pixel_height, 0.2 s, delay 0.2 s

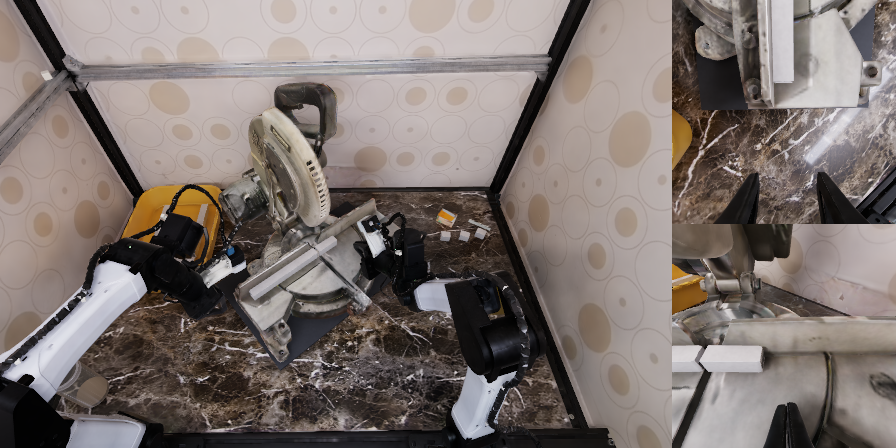R 50 765 567, -60 36 71, 77 1 64, 0. L -261 711 387, 24 95 20, 64 0 -77, 44. Camera 882, -1 77 64, 100 1 0

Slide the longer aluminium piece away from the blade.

R343236110502500501500 L215301171500500500501
